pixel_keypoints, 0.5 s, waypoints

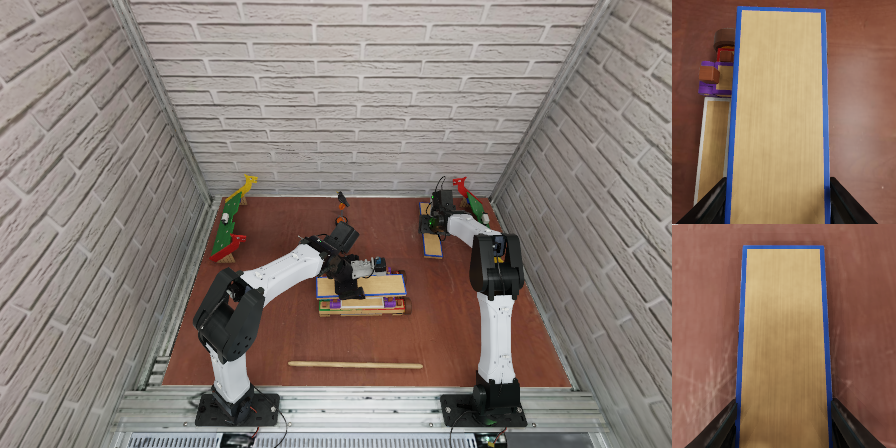R 354 10 1135, 6 9 99, 99 7 -7, 63. L 68 176 869, 52 50 70, 5 80 -60, 63. Camera 903, 0 -63 -78

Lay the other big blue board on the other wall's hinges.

R602500500588504499600504501 L503568494526605503525585476
